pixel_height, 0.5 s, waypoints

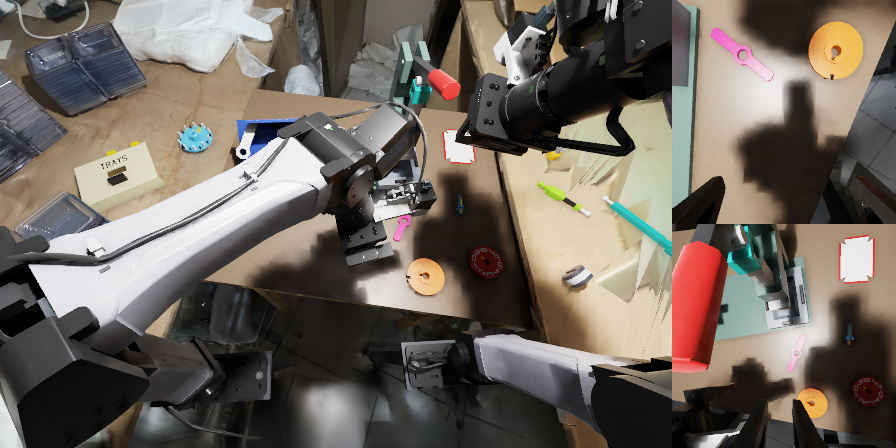R 191 309 273, -17 89 42, 97 22 -8, 19. L 61 458 191, 30 95 5, 20 -1 -98, 92. Camera 599, 1 91 41, 100 -1 0

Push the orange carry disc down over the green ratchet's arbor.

R541179235519464477501 L426263089503526504501
